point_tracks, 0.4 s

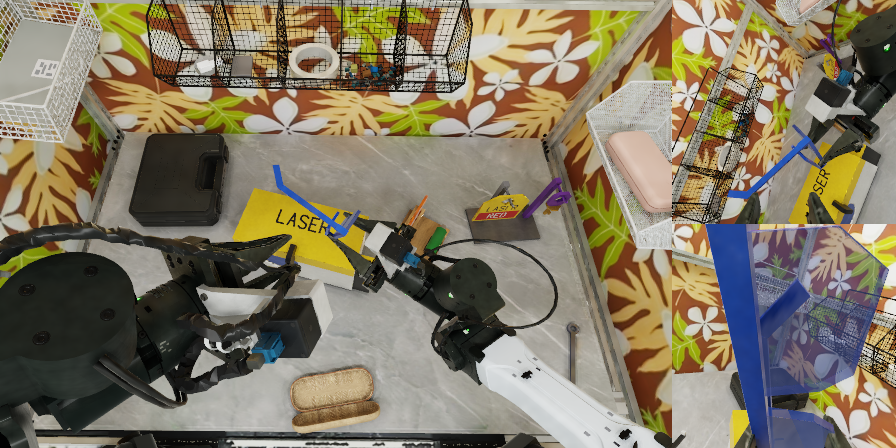R 9 6 568, -83 -55 10, 55 -82 13, 37. L -49 30 367, 66 -39 64, 24 92 32, 28. Camera 834, 1 -46 -89
0: (413.7, 275.2, 0.557)
1: (331.2, 245.1, 0.565)
2: (353.3, 212.1, 0.572)
10: (160.0, 329.8, 0.290)
11: (289.8, 279.2, 0.374)
12: (275.3, 233.3, 0.359)

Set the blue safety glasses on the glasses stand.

0: (418.8, 279.1, 0.527)
1: (337.4, 237.5, 0.515)
2: (357.8, 210.2, 0.526)
10: (212.4, 328.2, 0.306)
11: (321.7, 270.5, 0.391)
12: (301.2, 228.1, 0.379)
